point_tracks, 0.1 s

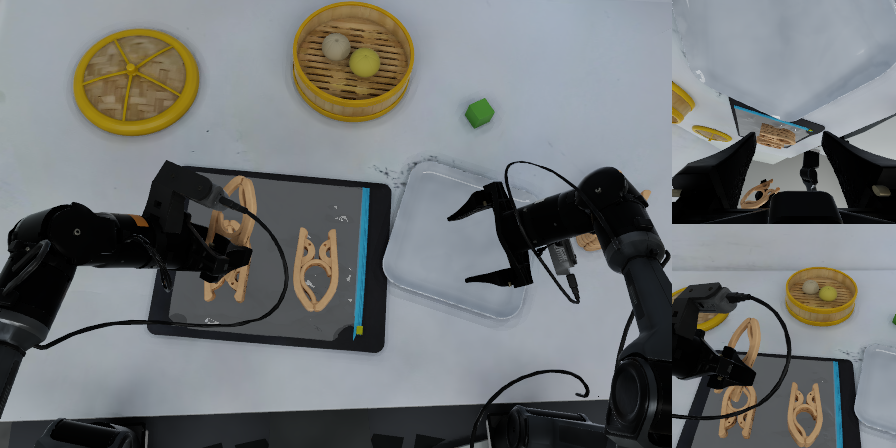R 189 34 846, -64 29 71, 25 95 -16, 85. L -142 27 737, 55 7 83, -78 -33 54, 63. Camera 901, 5 -35 -94
0: (541.0, 223.5, 0.761)
1: (456.6, 212.9, 0.854)
2: (477.4, 282.6, 0.837)
10: (144.4, 241.6, 0.637)
11: (201.2, 234.4, 0.759)
12: (245.9, 257.4, 0.714)

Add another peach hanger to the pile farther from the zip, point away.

0: (560.1, 218.0, 0.771)
1: (478.2, 210.7, 0.871)
2: (505.4, 277.7, 0.857)
10: (149.9, 234.5, 0.645)
11: (196.6, 234.6, 0.769)
12: (241.7, 251.2, 0.733)
